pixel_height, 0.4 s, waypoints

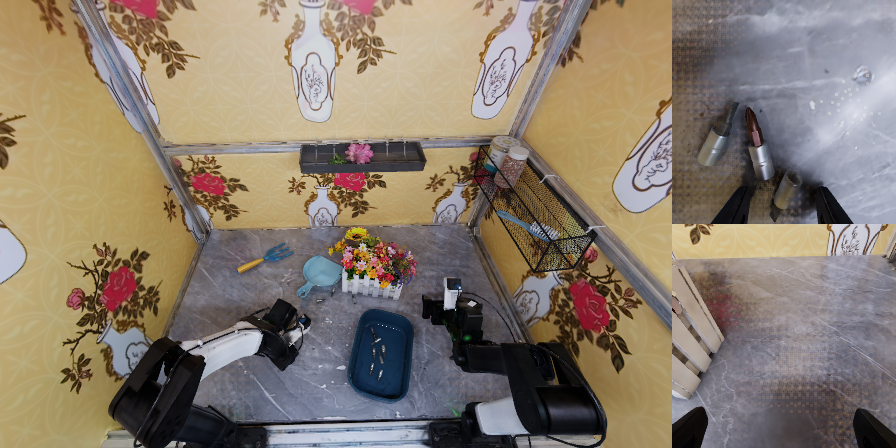R 310 808 461, -3 43 90, 100 3 2, 93. L -169 878 316, 12 98 13, 72 0 -69, 42. Camera 892, -2 71 70, 100 2 0

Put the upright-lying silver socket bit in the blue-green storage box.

R440298084 L287355014500499500458
